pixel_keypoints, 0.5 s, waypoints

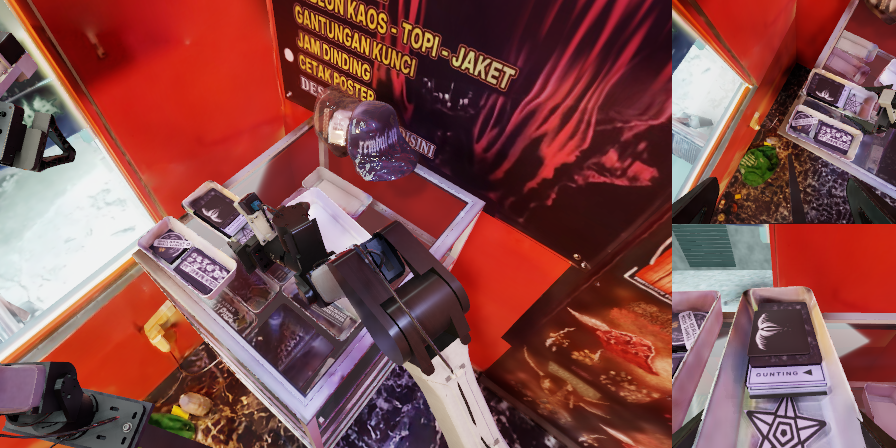R -175 14 807, -73 -29 62, 63 -64 44, 86. L -392 -98 525, 10 9 99, 98 17 -12, 92. Camera 928, 0 -56 -83

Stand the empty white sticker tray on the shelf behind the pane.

R453537489393536489434481492 L120339500242397499163379501
